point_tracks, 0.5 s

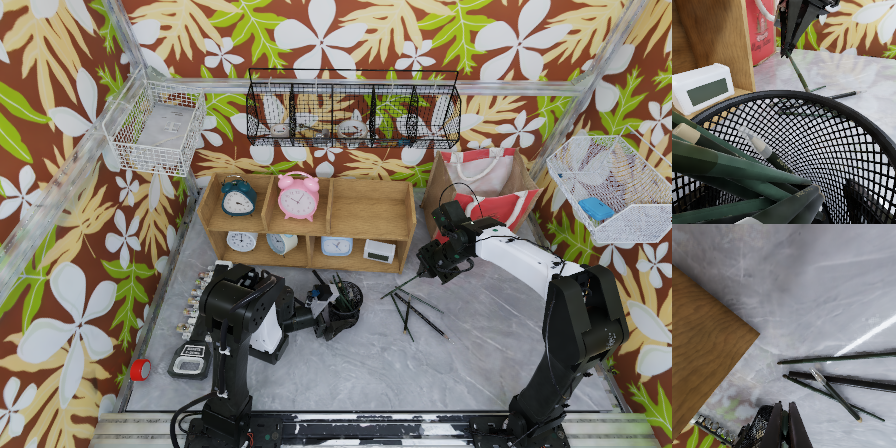R 226 130 913, -33 47 82, 52 82 -26, 5. L 22 214 895, 92 -14 37, 35 71 -60, 83. Camera 872, 1 -64 -77
0: (448.9, 255.4, 0.815)
1: (418.9, 269.4, 0.917)
2: (424.3, 277.3, 0.910)
10: (299.9, 317.9, 0.850)
11: (352.0, 324.5, 0.864)
12: (337.2, 290.2, 0.926)

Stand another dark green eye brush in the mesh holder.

0: (456.6, 241.6, 0.753)
1: (424.5, 255.1, 0.859)
2: (430.0, 261.3, 0.857)
10: (300.0, 317.9, 0.850)
11: (351.6, 323.6, 0.866)
12: (337.6, 291.1, 0.925)
